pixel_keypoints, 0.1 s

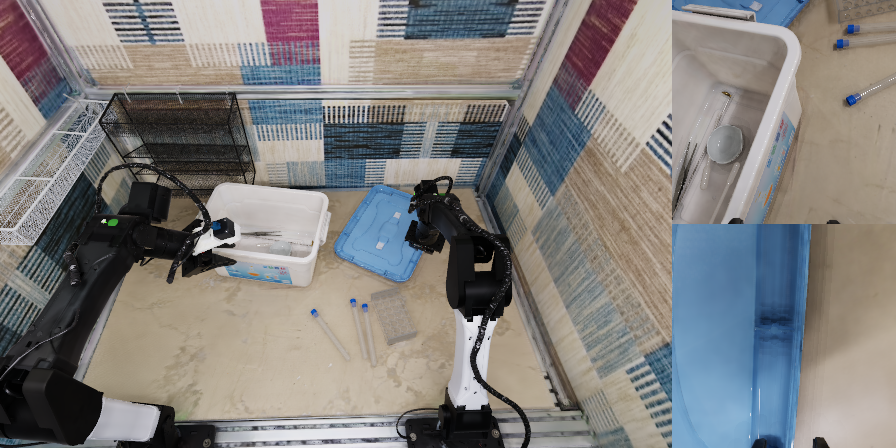R 250 71 1023, 10 46 88, 91 32 -27, 22. L -227 64 751, 66 20 73, 19 89 -41, 35. Camera 886, 0 -63 -77

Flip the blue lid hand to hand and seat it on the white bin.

R591509514579532514595541511 L338531500395565498393525502
